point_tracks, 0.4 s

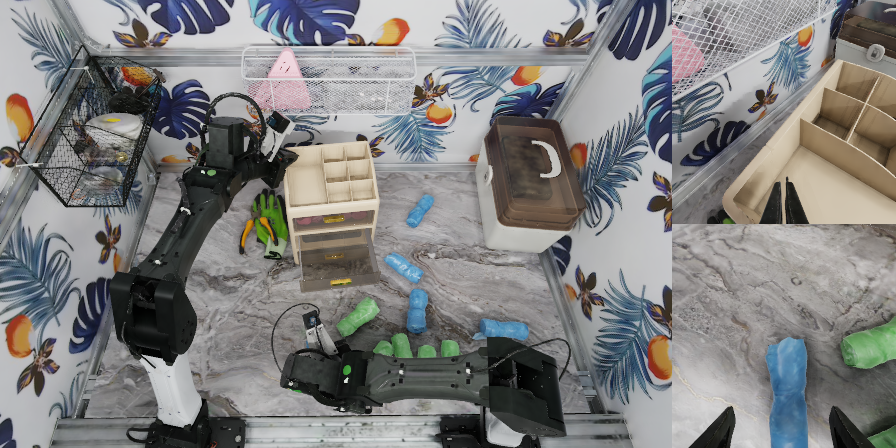R -34 280 846, -23 1 97, 92 -33 22, 64. L -98 -150 881, 64 -28 72, 69 63 -37, 5. Camera 944, 1 -56 -83
0: (333.1, 374.9, 0.730)
1: (302.1, 362.5, 0.837)
2: (338.3, 346.8, 0.856)
10: (249.3, 166.3, 0.795)
11: (295.6, 160.2, 0.876)
12: (288.3, 153.9, 0.886)

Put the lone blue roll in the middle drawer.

0: (334.8, 375.8, 0.730)
1: (304.8, 363.4, 0.838)
2: (340.8, 347.5, 0.855)
10: (250.2, 172.4, 0.808)
11: (294.8, 169.3, 0.894)
12: (287.5, 163.4, 0.904)
